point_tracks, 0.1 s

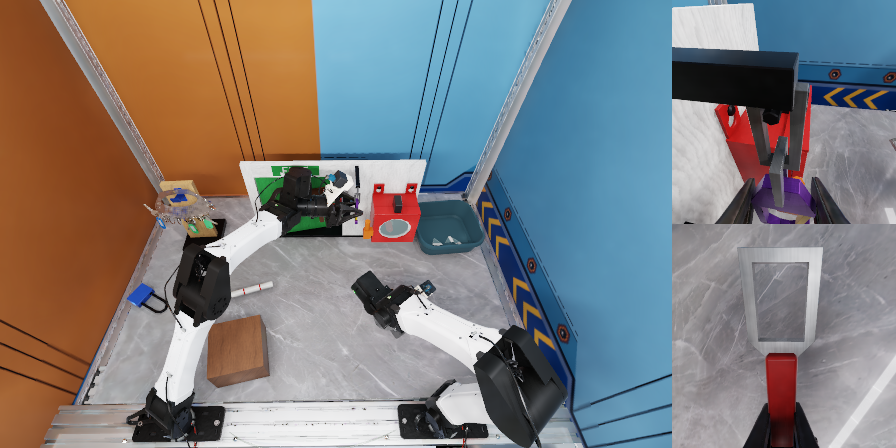R 168 233 858, 32 20 93, 56 75 -35, 16. L 58 -46 890, 96 2 28, 17 76 -63, 41. Camera 888, -1 -64 -77
0: (391.9, 314.2, 0.747)
1: (394.7, 305.6, 0.864)
2: (403.0, 316.9, 0.852)
10: (314.7, 206.0, 0.856)
11: (359.3, 215.5, 0.871)
12: (354.7, 199.6, 0.909)

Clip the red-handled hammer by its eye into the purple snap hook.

0: (380.7, 307.7, 0.748)
1: (385.1, 293.9, 0.865)
2: (390.8, 299.2, 0.860)
10: (314.7, 205.9, 0.856)
11: (358.9, 214.0, 0.874)
12: (355.1, 201.0, 0.905)
